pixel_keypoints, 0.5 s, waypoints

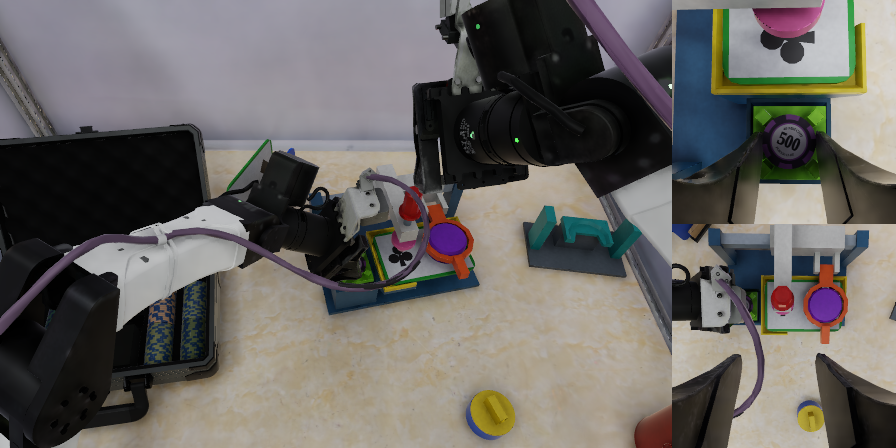R 120 -61 517, -19 -14 97, 97 -15 17, 53. L 28 58 740, 77 21 60, 23 78 -58, 38. Camera 719, 2 -61 -79

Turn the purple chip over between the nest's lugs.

R666423500579424500637411499 L455537503523586497512531508
